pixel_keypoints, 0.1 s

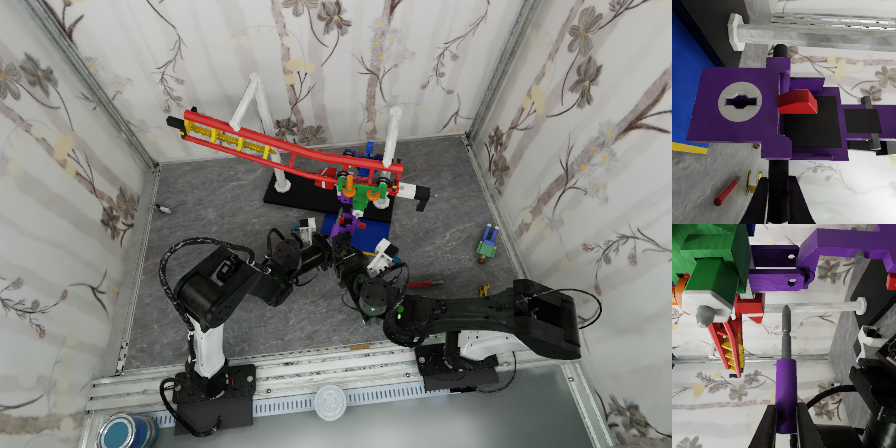R 2 43 797, -42 -77 47, 1 52 86, 14. L 27 43 950, 85 -42 33, 4 -57 -82, 14. Camera 961, -2 -51 -86

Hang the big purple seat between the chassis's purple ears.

R525596500501525508501532493 L473551506511517506510522495
